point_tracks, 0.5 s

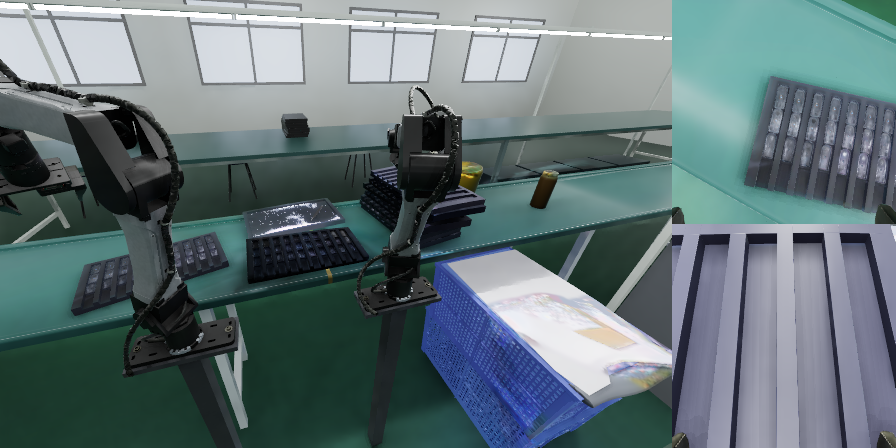R 289 -97 827, 64 47 61, 39 49 -78, 93. L -600 -45 558, -39 52 76, 71 -36 61, 93. Camera 509, 0 -87 -50
0: (411.3, 169.8, 0.754)
1: (417.9, 185.9, 0.871)
2: (442.0, 200.4, 0.783)
10: (19.7, 162.8, 0.466)
11: (83.6, 194.6, 0.592)
12: (9.8, 211.4, 0.523)

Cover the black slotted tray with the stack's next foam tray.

0: (411.3, 170.6, 0.754)
1: (418.4, 186.6, 0.870)
2: (441.4, 200.6, 0.786)
10: (19.9, 162.8, 0.467)
11: (83.8, 194.5, 0.592)
12: (9.8, 211.3, 0.524)
